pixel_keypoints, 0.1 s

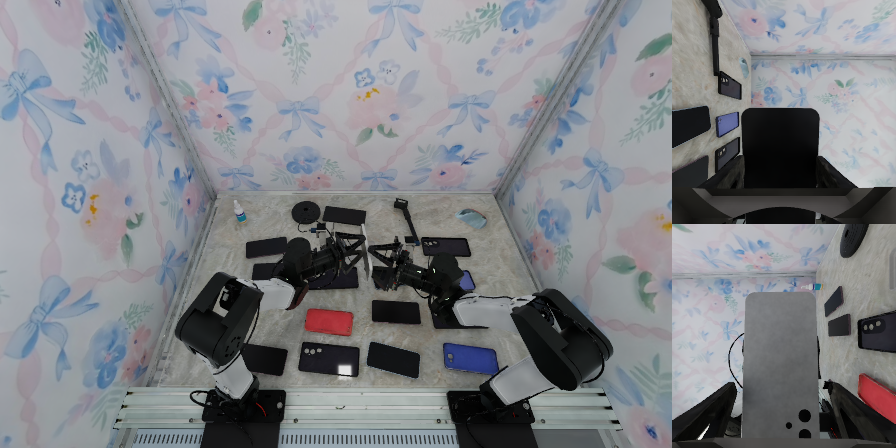R 92 95 793, -91 -32 27, 0 64 77, 92. L 66 61 818, 91 -32 26, 0 -63 -78, 69. Camera 885, 0 -63 -78

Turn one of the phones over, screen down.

R579578500537536504533569496 L484557500525526520523541481
